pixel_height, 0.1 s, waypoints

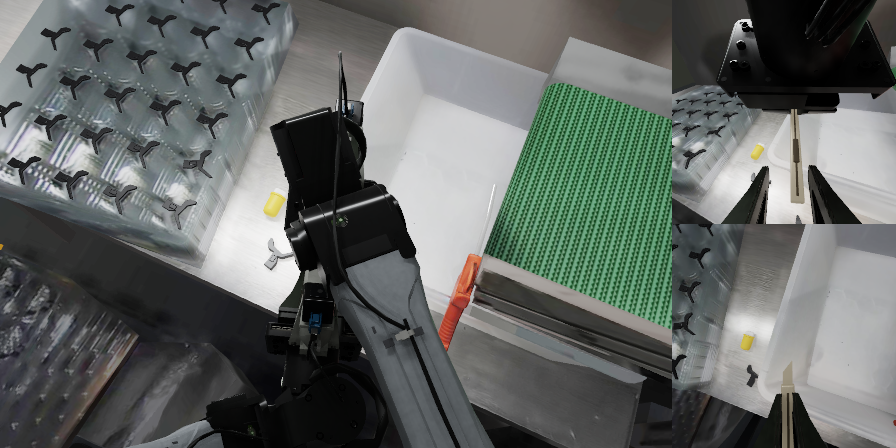R -4 591 284, 0 84 54, 99 7 -11, 10. L -21 601 191, 7 13 99, 99 6 -8, 34. Camera 781, 0 92 39, 100 0 0

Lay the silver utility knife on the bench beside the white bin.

R335200189500499500494 L326275171498503503500
